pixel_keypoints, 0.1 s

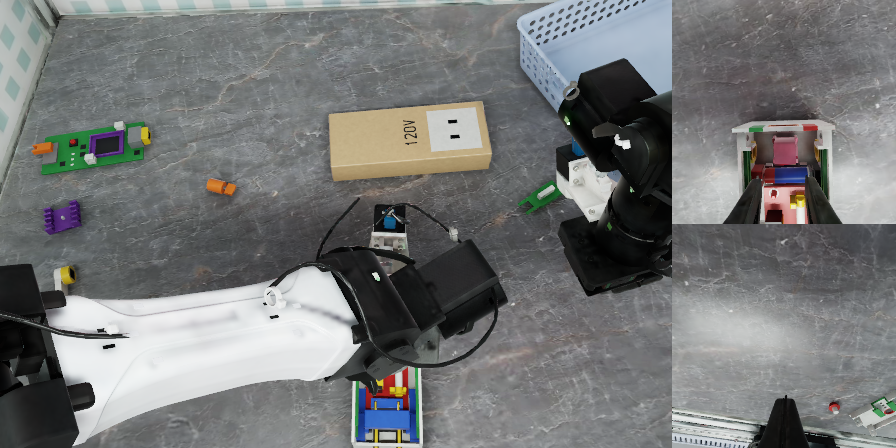R 264 56 628, 12 50 86, 96 -28 3, 0. L 53 102 681, 8 7 99, 100 4 -9, 31. Camera 713, -9 -47 -88

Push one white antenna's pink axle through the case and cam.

R801493500 L551653489577638491525636491
